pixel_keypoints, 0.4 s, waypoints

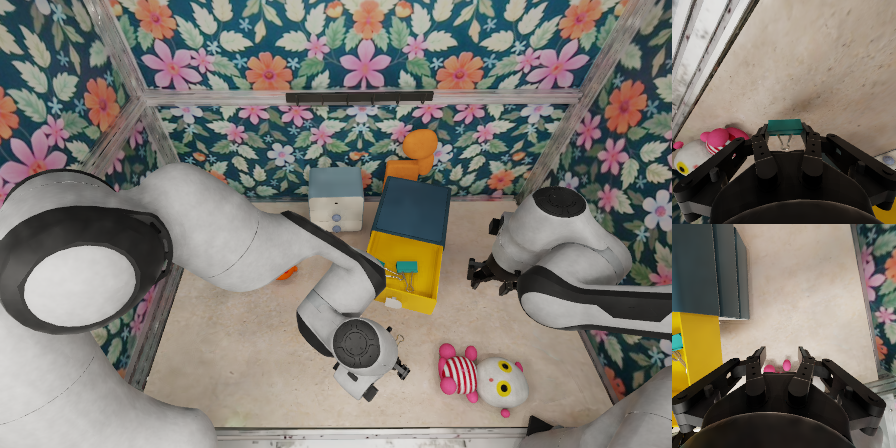R 356 145 793, 5 55 83, 96 21 -20, 51. L 115 303 790, 26 39 88, -74 -51 44, 48. Camera 889, -1 -65 -76

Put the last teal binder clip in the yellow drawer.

R671558500638588499666598501 L558651337557658350568670371
